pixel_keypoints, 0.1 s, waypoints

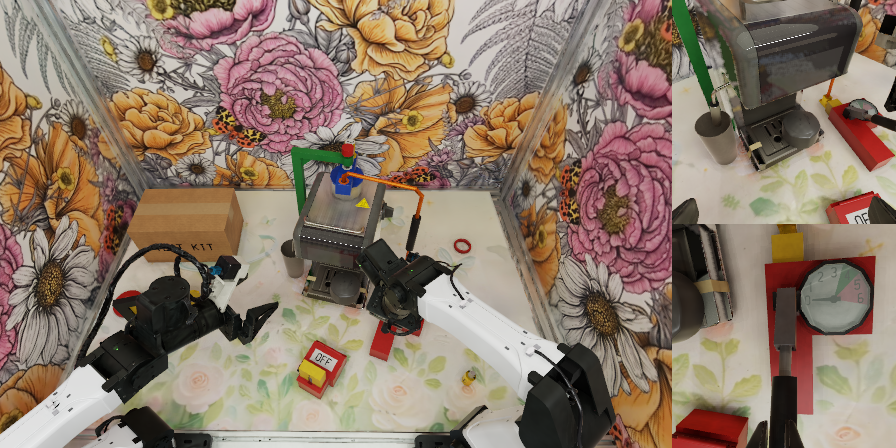R 117 189 800, 1 39 92, 90 40 -18, 11. L -154 132 722, 67 -26 69, 70 52 -48, 95. Camera 883, -1 -64 -77

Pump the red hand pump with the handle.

R561617508548632506558638507 L356645490434633495395577497
